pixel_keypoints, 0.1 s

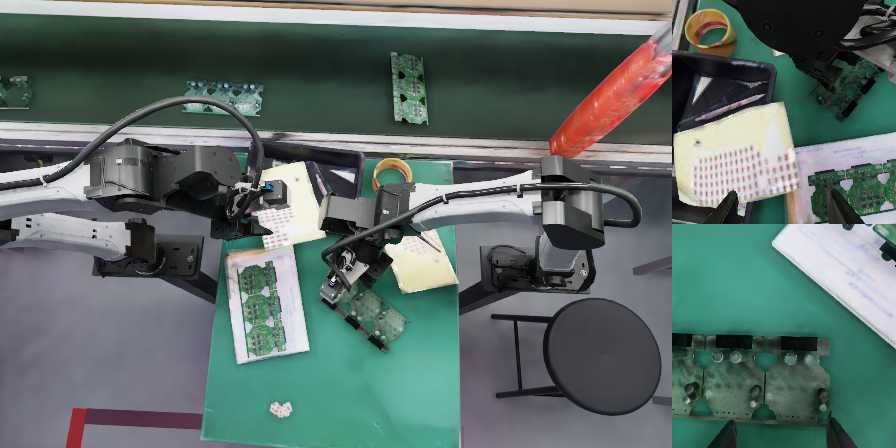R 28 110 898, -26 65 71, -79 -57 23, 51. L -120 -13 788, 61 22 76, 2 96 -29, 50. Camera 962, 0 -29 -96

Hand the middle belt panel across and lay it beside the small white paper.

R534519483527595484495559482 L373462500
